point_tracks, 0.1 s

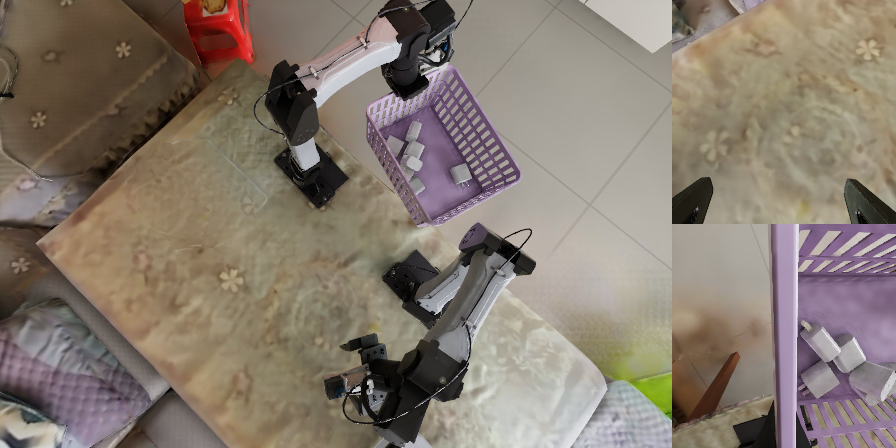R 167 -312 838, 21 17 96, 47 85 -25, 4. L 26 306 733, -62 20 76, -14 -98 14, 92. Camera 987, 0 -15 -99
0: (404.0, 64.4, 0.723)
1: (402.6, 91.0, 0.841)
2: (407.7, 98.5, 0.835)
10: (390.6, 376.5, 0.643)
11: (344.6, 341.6, 0.742)
12: (352.1, 396.8, 0.725)

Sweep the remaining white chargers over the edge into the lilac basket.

0: (407.0, 66.2, 0.724)
1: (406.7, 96.9, 0.840)
2: (408.9, 103.8, 0.834)
10: (390.6, 376.5, 0.643)
11: (344.6, 341.6, 0.742)
12: (352.2, 397.0, 0.725)
